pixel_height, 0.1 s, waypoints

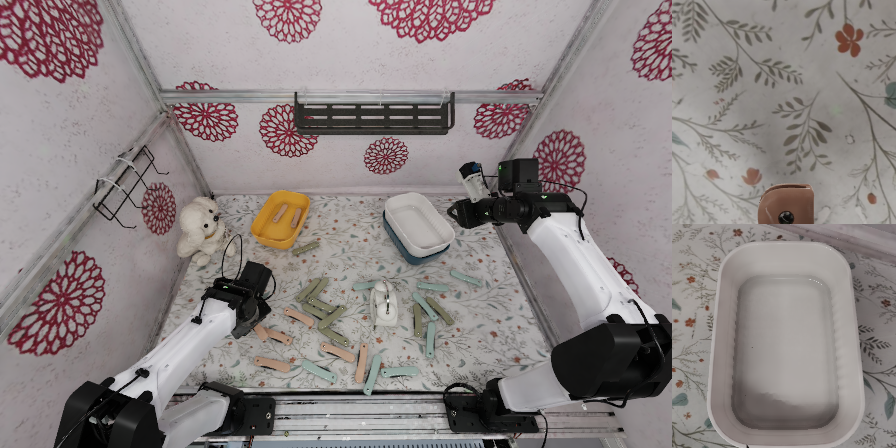R 323 521 484, -25 71 65, 93 0 36, 35. L -230 721 270, -20 95 24, 72 -2 70, 21. Camera 792, 0 77 64, 100 -1 0

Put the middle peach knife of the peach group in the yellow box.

R456210272500499500501 L261283109504545492479
